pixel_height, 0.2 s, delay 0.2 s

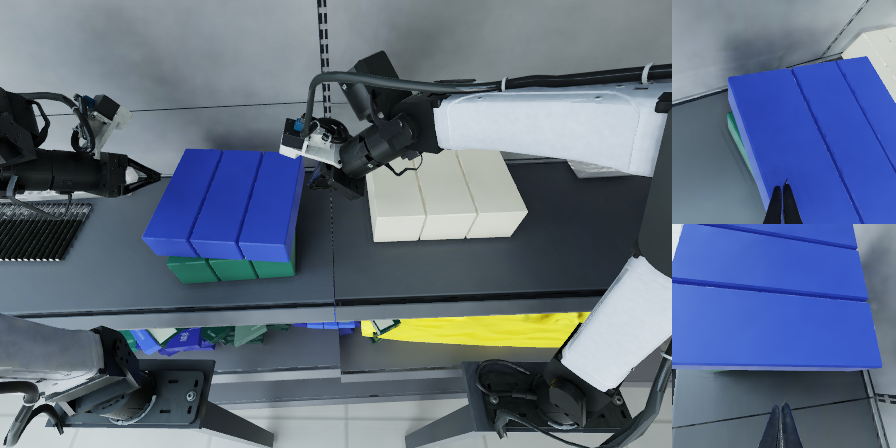R -40 414 391, -67 72 18, 7 -18 98, 0. L -320 406 403, 54 64 54, 84 -33 -44, 0. Camera 571, -1 80 59, 100 1 0

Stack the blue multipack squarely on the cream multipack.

R313186149500505496500 L139178159498498504500
